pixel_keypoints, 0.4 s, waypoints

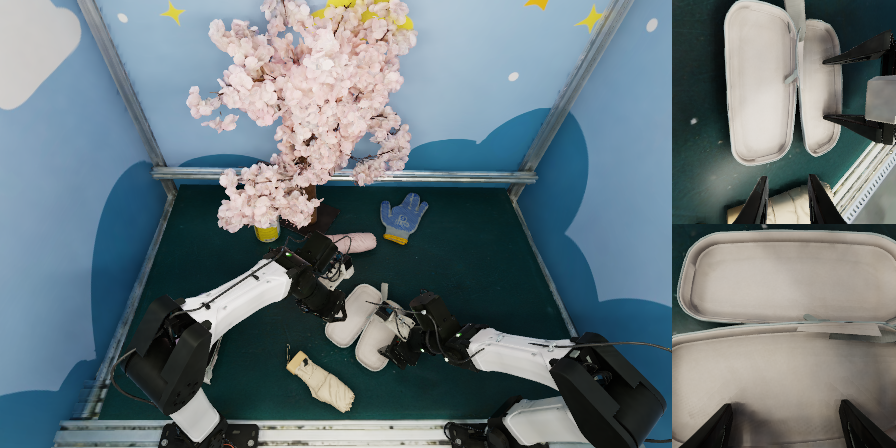R 133 283 898, -54 24 81, 53 -65 55, 79. L 3 208 837, 46 57 68, 75 17 -64, 28. Camera 891, 3 -63 -78

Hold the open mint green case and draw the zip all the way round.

R592681505549711502568659508 L486594523519633523498631516
